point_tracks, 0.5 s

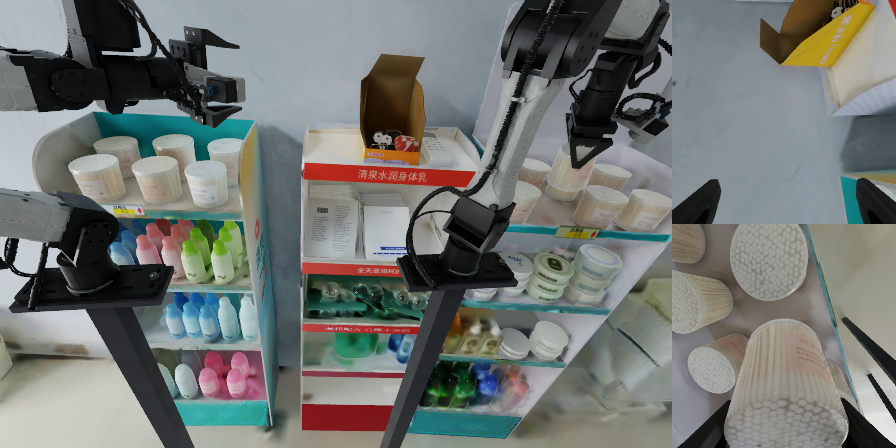R 510 -149 686, 14 72 68, -38 67 -63, 69. L -176 -249 555, 69 -30 66, -11 86 50, 93. Camera 408, 6 -82 -57
0: (600.4, 97.9, 0.604)
1: (574.6, 142.8, 0.715)
2: (578.6, 165.3, 0.658)
10: (159.9, 78.6, 0.475)
11: (234.8, 112.7, 0.583)
12: (231.4, 41.0, 0.527)

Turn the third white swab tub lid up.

0: (600.2, 98.4, 0.605)
1: (574.6, 144.6, 0.712)
2: (578.1, 164.3, 0.662)
10: (162.5, 73.8, 0.464)
11: (242.1, 92.8, 0.565)
12: (223.1, 15.7, 0.497)
